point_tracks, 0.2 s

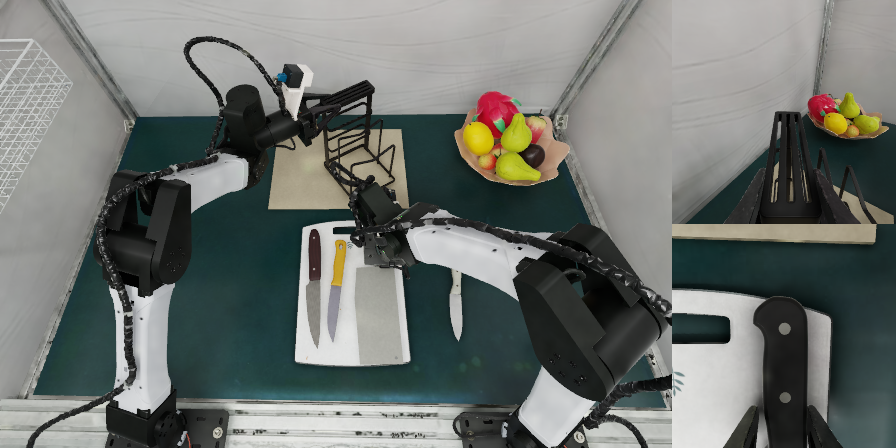R 105 59 758, 3 17 99, 100 -2 -3, 33. L -10 -244 727, 85 -46 24, 52 73 -44, 32. Camera 712, -3 -50 -87
0: (392.8, 245.5, 0.640)
1: (373.4, 252.0, 0.759)
2: (398.4, 251.6, 0.757)
10: (278.1, 127.2, 0.698)
11: (337.6, 111.2, 0.716)
12: (324.4, 96.3, 0.739)

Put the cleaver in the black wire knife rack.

0: (396.9, 230.8, 0.592)
1: (384.2, 241.3, 0.710)
2: (394.4, 241.1, 0.710)
10: (278.3, 127.1, 0.698)
11: (333.6, 106.4, 0.723)
12: (328.5, 100.7, 0.732)
